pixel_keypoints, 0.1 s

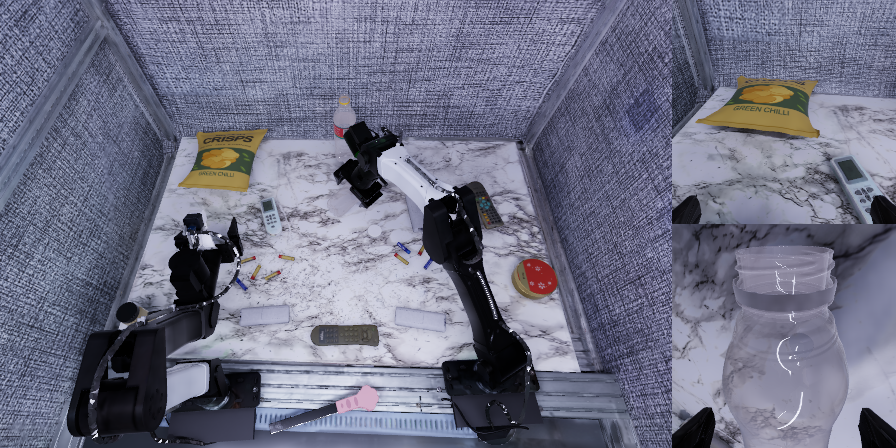R 44 -89 1015, -27 32 91, 69 73 -5, 85. L -293 6 861, -6 -75 66, 100 -7 1, 93. Camera 882, -3 -51 -86

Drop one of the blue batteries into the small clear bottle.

R527429520500436518527477518 L371566500
